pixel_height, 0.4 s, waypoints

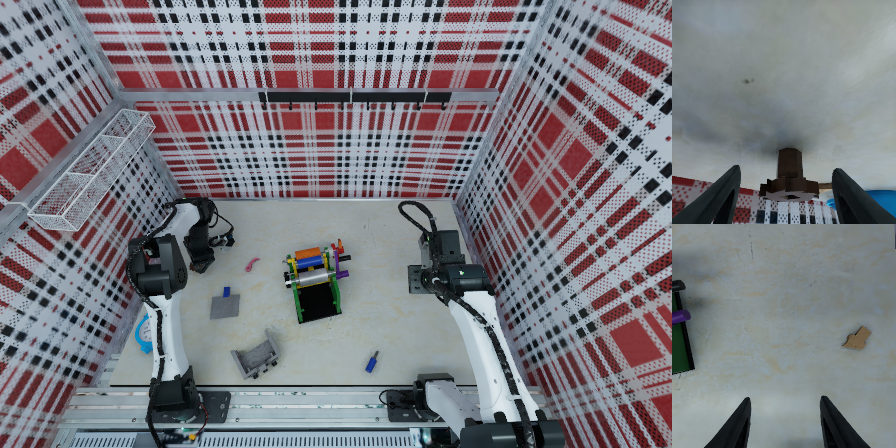R 225 677 381, -1 87 50, 100 0 1, 50. L -469 848 541, -28 94 -18, 57 1 -82, 67. Camera 879, 0 76 65, 100 0 0

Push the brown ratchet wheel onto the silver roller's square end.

R422280202500500500501 L196265033500501501499
